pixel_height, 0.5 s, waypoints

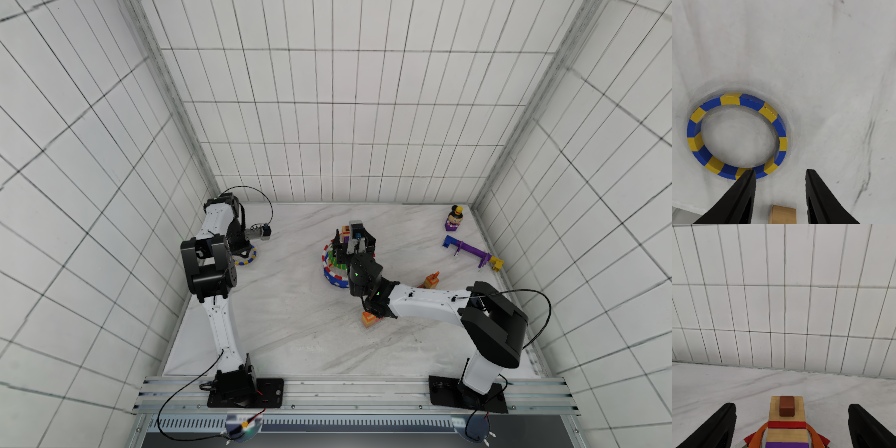R 45 626 501, -11 0 99, 99 1 11, 73. L -331 822 563, 3 100 2, 41 1 -91, 31. Camera 893, 0 76 65, 100 0 0

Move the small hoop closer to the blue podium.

R350233265500499500501 L243255055498498504499
